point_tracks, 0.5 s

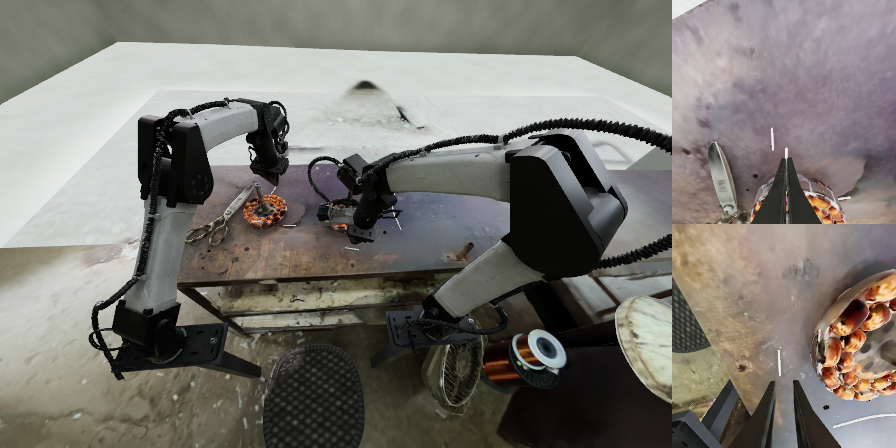R 52 39 606, -18 56 81, 16 -80 58, 18. L -202 -139 736, -1 53 85, 97 21 -12, 1. Camera 549, 4 -61 -79
0: (367.8, 211.9, 0.509)
1: (354.0, 244.0, 0.595)
2: (355.5, 232.4, 0.617)
10: (266.4, 153.8, 0.634)
11: (278.7, 183.1, 0.734)
12: (272.8, 181.9, 0.737)

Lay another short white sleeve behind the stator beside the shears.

0: (367.1, 215.7, 0.520)
1: (353.2, 248.2, 0.602)
2: (354.5, 236.7, 0.626)
10: (267.7, 161.3, 0.660)
11: (280.9, 188.7, 0.761)
12: (271.8, 186.7, 0.765)
